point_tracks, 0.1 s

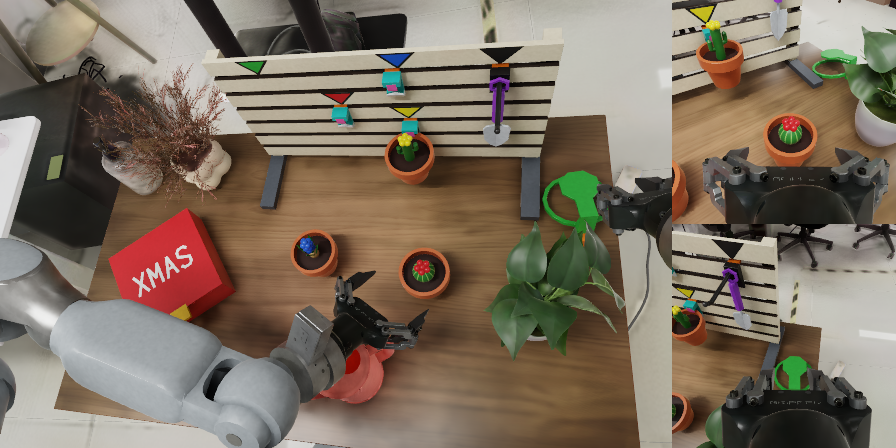R 335 -46 588, 15 -30 94, 97 -16 -21, 39. L 101 102 770, 64 -34 68, 74 51 -44, 102. Camera 857, -26 -38 -89
0: (667.9, 213.8, 0.475)
1: (592.9, 189.1, 0.594)
2: (647.3, 180.4, 0.582)
10: (353.2, 327.4, 0.688)
11: (433.9, 313.1, 0.743)
12: (371.1, 268.1, 0.796)

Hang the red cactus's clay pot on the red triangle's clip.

0: (668.0, 213.8, 0.475)
1: (592.6, 189.2, 0.594)
2: (648.0, 180.3, 0.581)
10: (353.4, 326.8, 0.690)
11: (433.8, 312.4, 0.745)
12: (371.3, 267.6, 0.798)
